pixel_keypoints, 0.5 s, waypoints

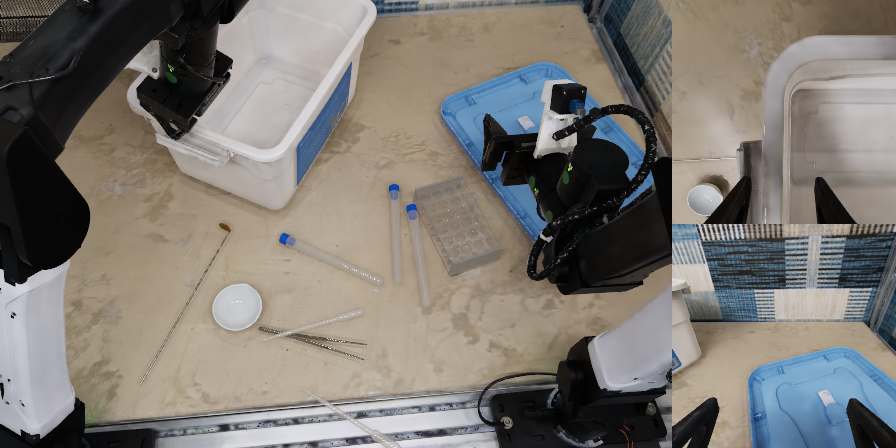R 257 -142 767, -13 -78 61, 99 -10 9, 94. L -190 -135 703, -27 36 89, 43 -79 45, 46. Camera 714, 0 -51 -86

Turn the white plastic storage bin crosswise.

R718442500 L352257511362322507335373509
